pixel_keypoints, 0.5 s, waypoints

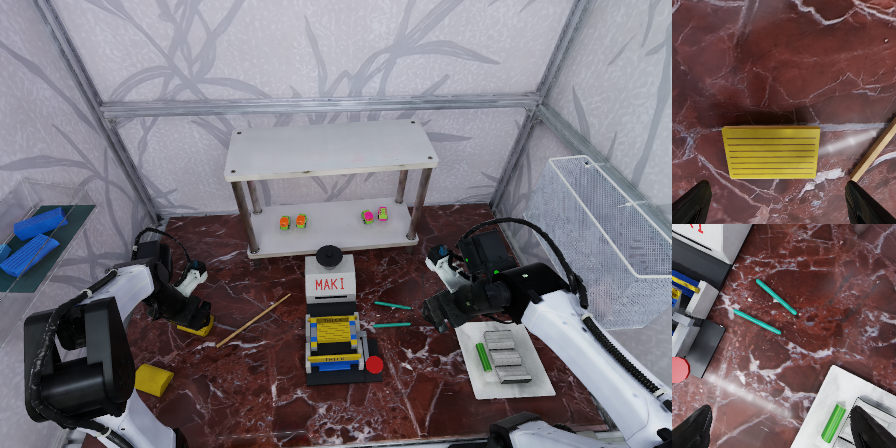R 229 172 730, -21 34 92, 88 -35 33, 88. L -357 227 847, 7 53 85, 96 20 -21, 88. Camera 828, 0 -70 -72

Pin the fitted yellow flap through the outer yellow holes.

R641610500586639499628605501 L331611508375644509335626509
